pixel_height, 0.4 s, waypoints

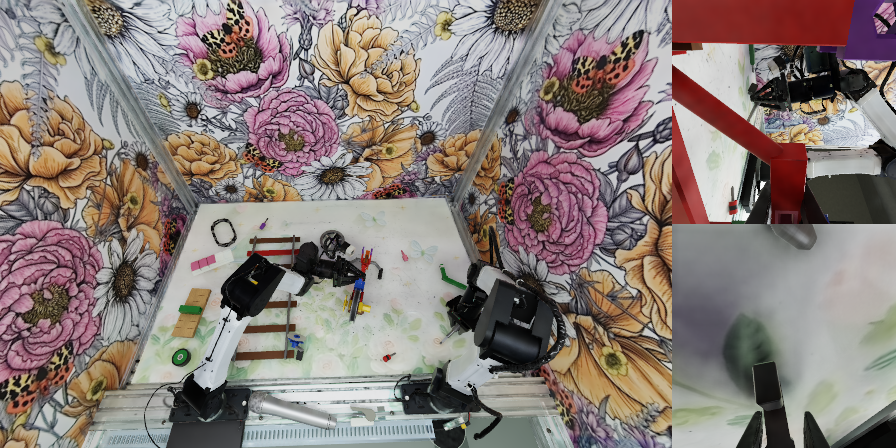R 372 860 288, -6 97 -22, 51 -16 -84, 26. L 79 783 424, 97 0 -24, 0 -100 0, 16. Camera 885, 0 77 63, 100 0 0

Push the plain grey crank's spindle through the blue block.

R458327026500499498474 L361278098497499502484
